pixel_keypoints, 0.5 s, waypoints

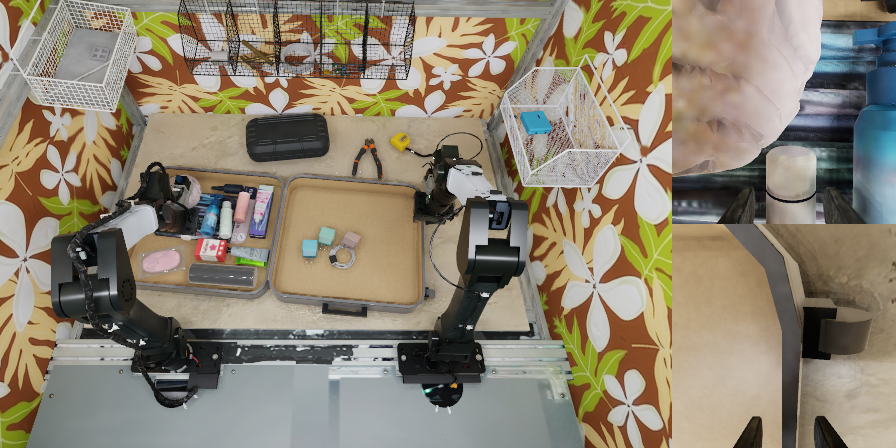R 233 -12 1040, -17 41 90, 98 16 12, 33. L -397 -3 1035, 2 7 100, 100 8 -2, 42. Camera 958, 2 -47 -88

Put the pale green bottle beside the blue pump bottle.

R609450457579480461601486462 L325485446361494453334490453
